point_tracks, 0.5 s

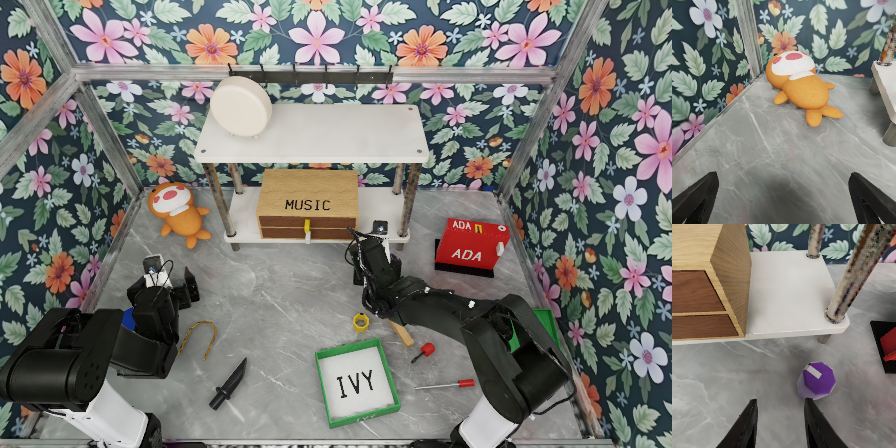R 94 83 929, 5 -27 96, 100 6 -4, 34. L -404 124 918, -32 -55 77, 95 -18 26, 95. Camera 883, 1 -64 -76
0: (377.9, 279.0, 0.814)
1: (363.9, 257.9, 0.930)
2: (386.6, 259.4, 0.928)
10: (164.2, 313.3, 0.825)
11: (190.9, 271.3, 0.932)
12: (139.5, 281.7, 0.903)

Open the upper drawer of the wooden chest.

0: (320.1, 252.5, 0.803)
1: (313.7, 241.0, 0.923)
2: (336.3, 241.4, 0.920)
